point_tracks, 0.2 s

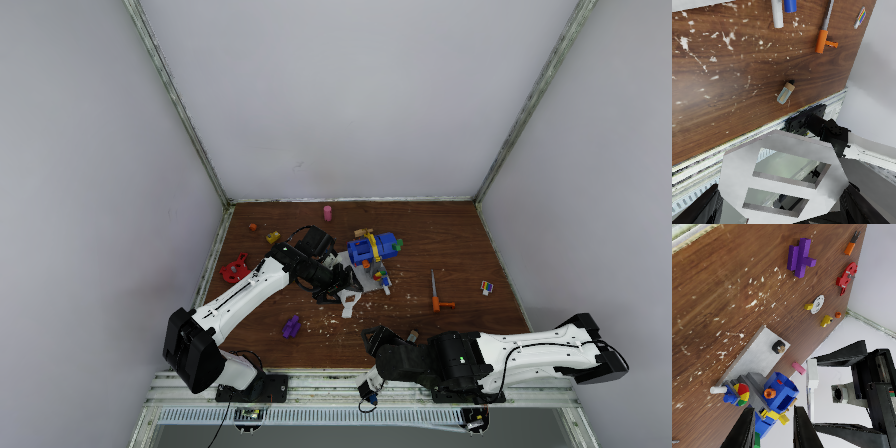R 83 280 663, -50 3 87, -69 -61 -38, 27. L 35 195 746, 70 54 46, 71 -52 -48, 79. Camera 910, -2 -64 -77
0: (404.7, 356.6, 0.559)
1: (375.8, 341.5, 0.672)
2: (363.5, 332.8, 0.654)
10: (316.7, 274.4, 0.691)
11: (362.0, 286.8, 0.723)
12: (335.9, 300.9, 0.770)

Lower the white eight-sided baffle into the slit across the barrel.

0: (405.1, 357.1, 0.564)
1: (377.3, 340.9, 0.678)
2: (365.2, 332.4, 0.661)
10: (321.8, 279.5, 0.698)
11: (364.8, 293.5, 0.728)
12: (343.6, 305.8, 0.767)
